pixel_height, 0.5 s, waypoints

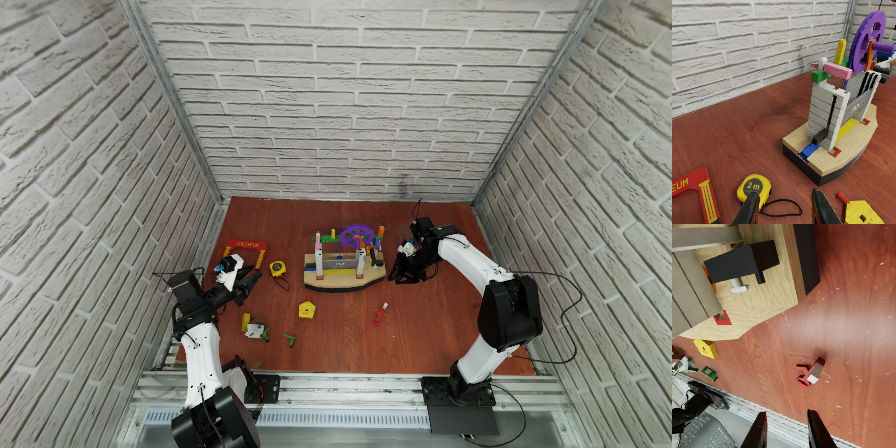R 202 794 400, -49 87 -8, 86 47 -18, 26. L -227 705 376, 63 22 74, 76 -1 -65, 34. Camera 915, 1 79 62, 100 -2 0

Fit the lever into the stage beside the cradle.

R396288104453526472499 L254272210500500500499
